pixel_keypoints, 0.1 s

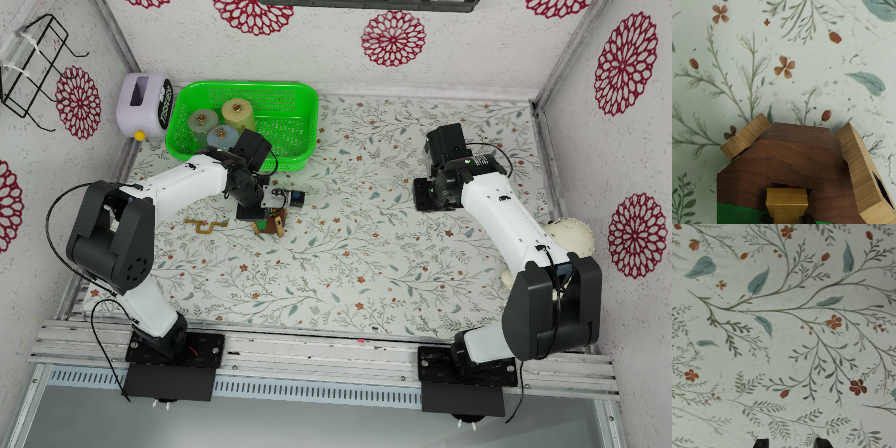R 200 -51 894, -5 10 99, 100 -8 6, 22. L -163 -31 975, 20 31 93, -6 95 -31, 13. Camera 912, 0 -48 -88

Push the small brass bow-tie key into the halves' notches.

R609449500583466500601463500 L408454499428490501429479497
